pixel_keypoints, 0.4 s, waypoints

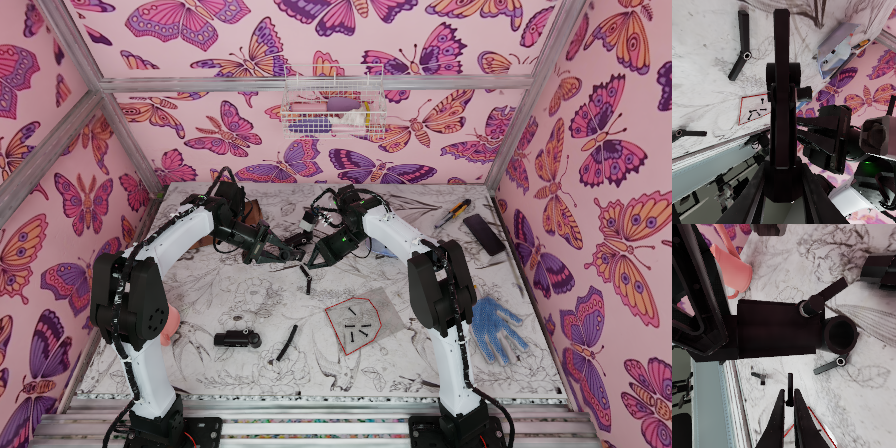R -61 103 895, -72 56 41, 40 -15 91, 7. L -126 75 861, 83 42 38, 48 -88 -8, 30. Camera 884, -1 -62 -78

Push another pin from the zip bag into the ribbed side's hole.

R509518494473557499477554491 L404516500451540501447550499
